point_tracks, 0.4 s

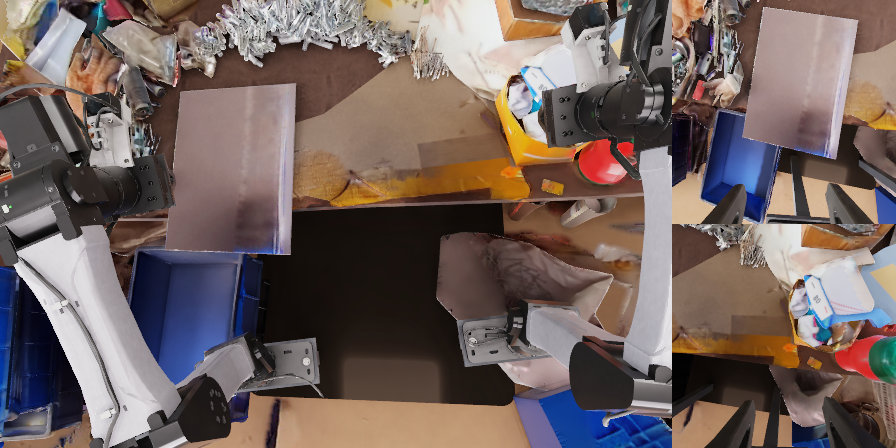R 300 -146 600, 3 -21 98, 98 -18 -7, 52. L -261 -57 640, 2 -17 98, 98 -17 -5, 56. Camera 873, -11 -26 -96
0: (616.8, 109.6, 0.483)
1: (537.1, 117.6, 0.603)
2: (592.8, 106.8, 0.597)
10: (105.1, 192.1, 0.522)
11: (175.9, 178.3, 0.638)
12: (123.2, 188.1, 0.642)

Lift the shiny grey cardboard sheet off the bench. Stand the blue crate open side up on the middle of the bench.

0: (570.0, 135.8, 0.514)
1: (495.3, 130.8, 0.628)
2: (541.7, 104.5, 0.621)
10: (107.0, 223.8, 0.563)
11: (176.8, 208.8, 0.678)
12: (128.1, 217.1, 0.685)
